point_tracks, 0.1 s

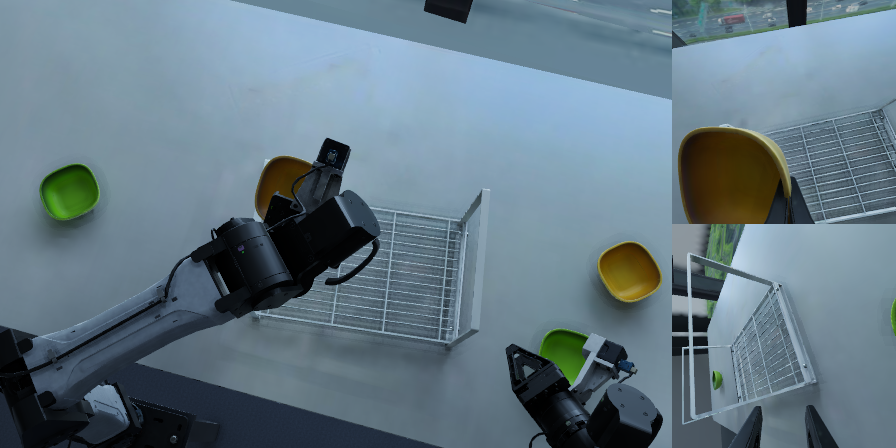R 257 189 917, -33 -56 76, 49 59 64, 32. L -22 -26 841, 14 -41 90, 93 36 1, 3. Camera 1057, 0 -32 -95
0: (569.8, 425.7, 0.826)
1: (512.5, 349.6, 0.900)
2: (524.2, 366.4, 0.934)
10: (301.1, 244.3, 0.733)
11: (327.1, 206.9, 0.841)
12: (310.8, 200.6, 0.841)

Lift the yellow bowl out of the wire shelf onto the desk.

0: (569.7, 425.7, 0.826)
1: (512.3, 349.4, 0.900)
2: (524.2, 366.5, 0.934)
10: (281.7, 237.0, 0.706)
11: (312.1, 196.0, 0.812)
12: (297.0, 190.6, 0.812)
